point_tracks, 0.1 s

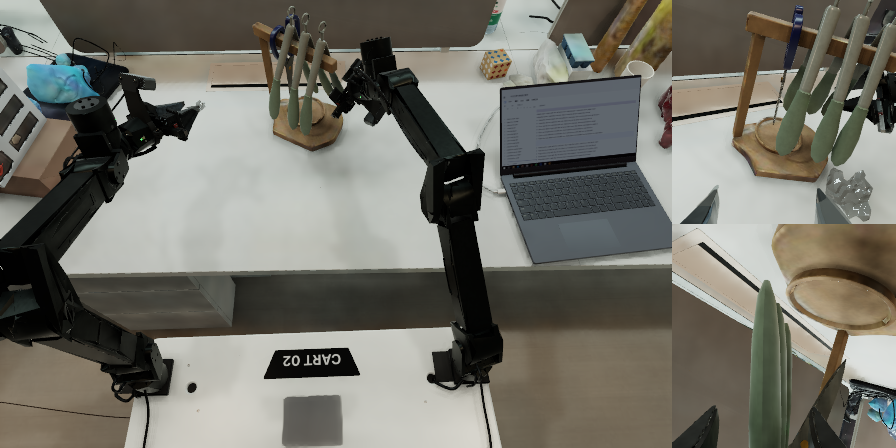R 7 -329 987, -48 -26 84, -58 81 -8, 45. L -294 -228 815, 58 -58 57, 81 31 -50, 46. Camera 847, 0 -48 -88
0: (366.2, 85.2, 0.887)
1: (346.7, 75.8, 0.990)
2: (331.0, 97.2, 0.985)
10: (135.5, 136.4, 0.746)
11: (198.1, 111.3, 0.799)
12: (177.1, 105.7, 0.832)

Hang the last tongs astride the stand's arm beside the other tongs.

0: (366.3, 85.7, 0.886)
1: (346.8, 76.3, 0.990)
2: (331.0, 97.8, 0.984)
10: (135.5, 136.3, 0.746)
11: (198.1, 111.3, 0.799)
12: (177.1, 105.6, 0.831)
